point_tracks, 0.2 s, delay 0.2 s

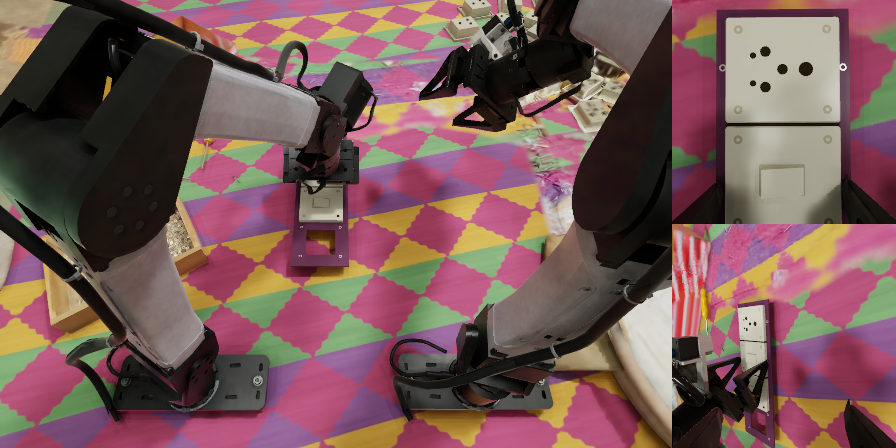R 165 -178 574, -56 10 82, 79 35 50, 75. L -25 -92 670, -1 8 100, 100 1 1, 77. Camera 565, 1 -52 -85
0: (519.6, 73.4, 0.475)
1: (422.8, 90.6, 0.550)
2: (463.5, 122.1, 0.597)
10: (319.6, 154.8, 0.551)
11: (349.0, 172.8, 0.671)
12: (294.7, 172.2, 0.670)

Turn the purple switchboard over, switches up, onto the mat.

0: (527.6, 65.3, 0.463)
1: (427.8, 81.9, 0.539)
2: (469.1, 113.5, 0.587)
10: (319.9, 152.4, 0.548)
11: (352.5, 170.6, 0.668)
12: (292.0, 170.0, 0.667)
